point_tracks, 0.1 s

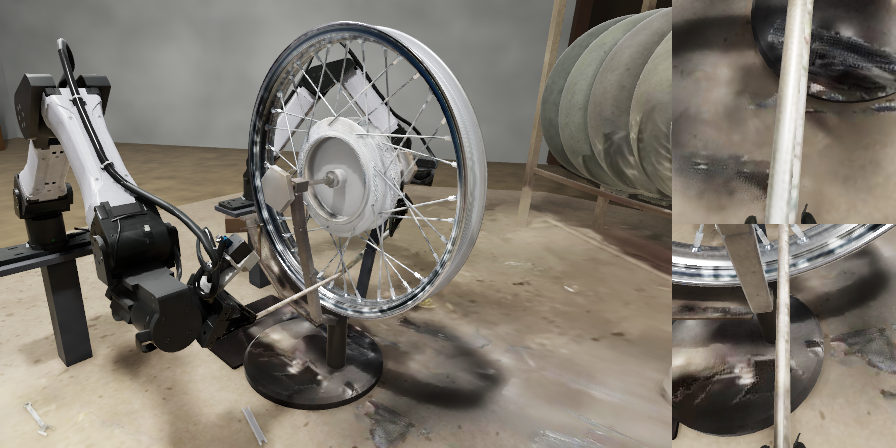R -137 141 666, 63 27 73, 64 36 -68, 7. L 126 19 1079, -17 93 -34, -89 1 46, 16. Camera 593, 3 -95 -33
0: (176.2, 305.7, 0.578)
1: (242.0, 311.8, 0.675)
2: (251.0, 320.8, 0.657)
10: (392.8, 187.9, 1.120)
11: (380.1, 231.6, 1.087)
12: (393.9, 231.6, 1.071)

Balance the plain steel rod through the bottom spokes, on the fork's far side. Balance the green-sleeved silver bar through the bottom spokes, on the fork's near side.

0: (183.7, 306.2, 0.582)
1: (245.9, 318.8, 0.677)
2: (252.7, 325.2, 0.664)
10: (393.1, 182.6, 1.113)
11: (385.0, 226.8, 1.077)
12: (392.6, 226.4, 1.067)
